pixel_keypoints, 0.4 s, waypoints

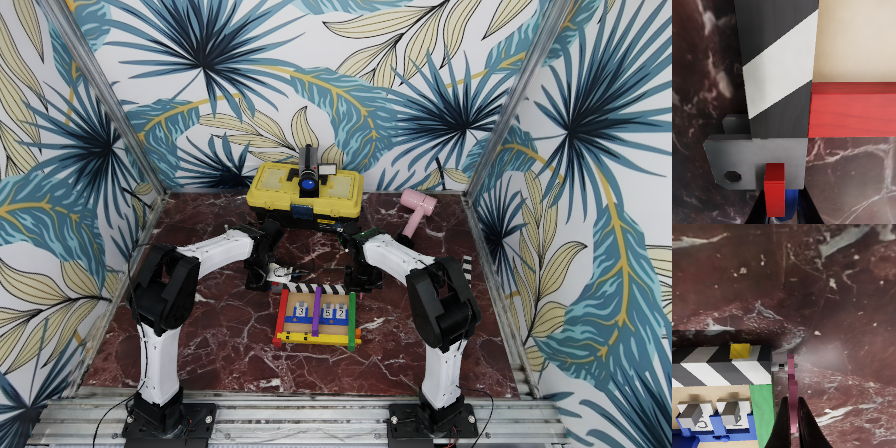R 72 192 929, 1 61 79, 100 3 -3, 4. L -214 187 970, -3 62 79, -5 78 -62, 16. Camera 898, 2 -62 -79

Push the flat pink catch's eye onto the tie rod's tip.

R522568498519599499524599498 L425562500430598504432587496
